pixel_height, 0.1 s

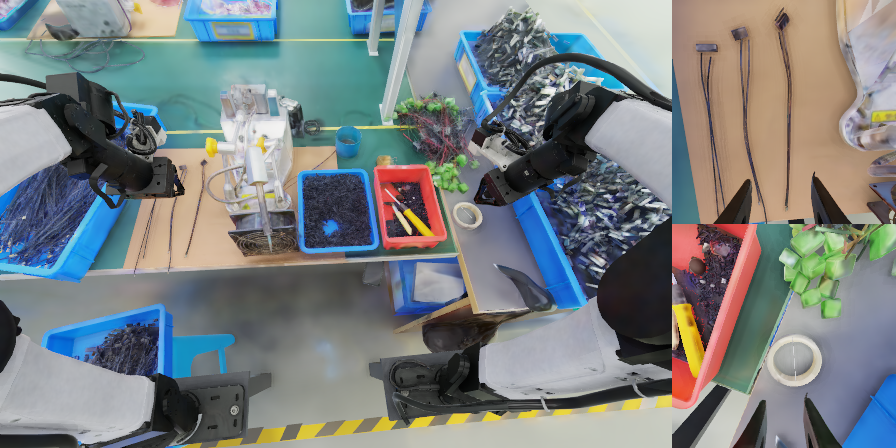R 324 457 302, -11 97 20, 89 1 46, 24. L -315 466 303, 5 95 30, 100 -6 4, 40. Camera 565, 4 89 45, 100 -4 0

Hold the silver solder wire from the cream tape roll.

R483200091499495499493 L176188086501500497493
